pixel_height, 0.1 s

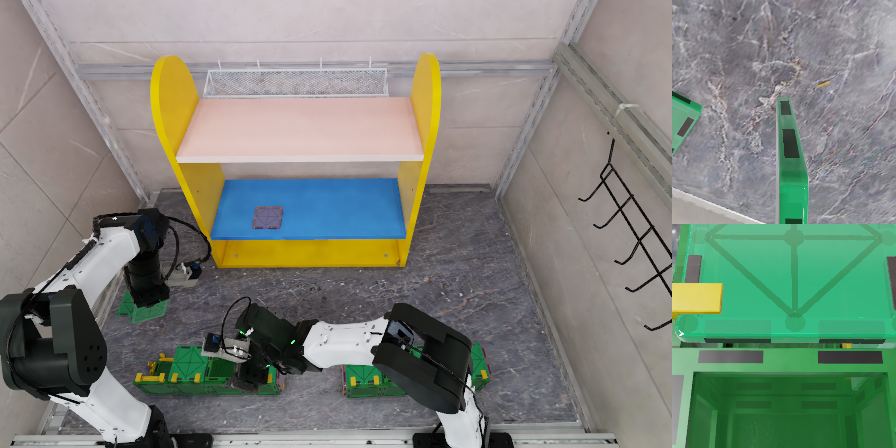R -229 811 281, -74 67 1, 1 0 100, 81. L -429 761 405, -28 96 -8, 53 8 -85, 6. Camera 888, -1 77 64, 100 1 0

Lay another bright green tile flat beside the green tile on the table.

R232366078500499501487 L146294117528462533494
